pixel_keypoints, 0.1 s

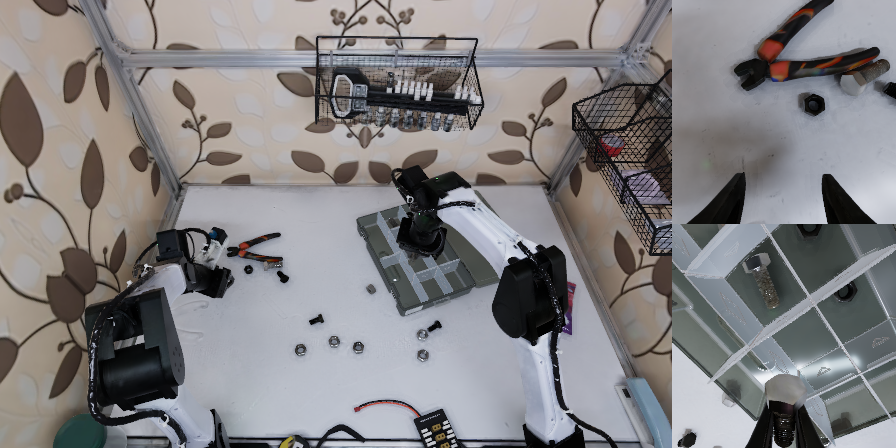R 186 71 945, -3 55 84, 95 27 -14, 15. L -282 129 964, 21 13 97, 93 27 -23, 54. Camera 881, -1 -63 -78

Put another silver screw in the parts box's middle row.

R599497493580535493588538497 L357580500397585501373574499
